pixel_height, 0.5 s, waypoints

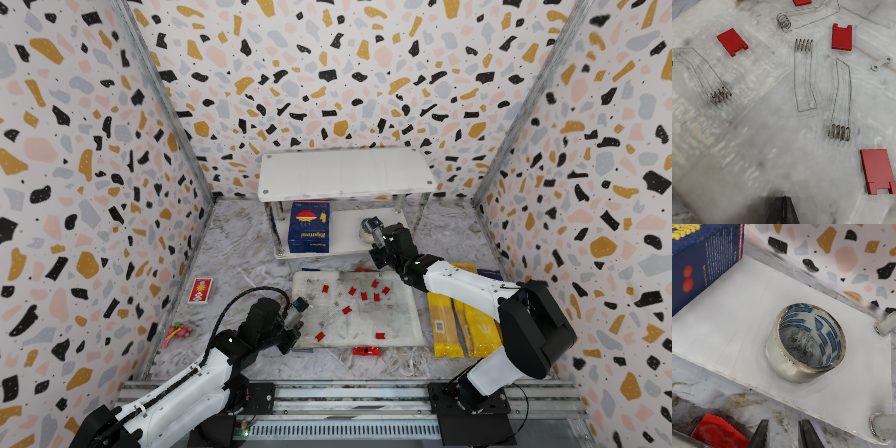R 144 704 529, -21 56 80, 87 -27 42, 18. L -94 806 305, 54 69 47, 66 -1 -75, 0. Camera 864, 1 76 65, 100 -1 0

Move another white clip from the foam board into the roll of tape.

R391304105458432450501 L299326057500499501500
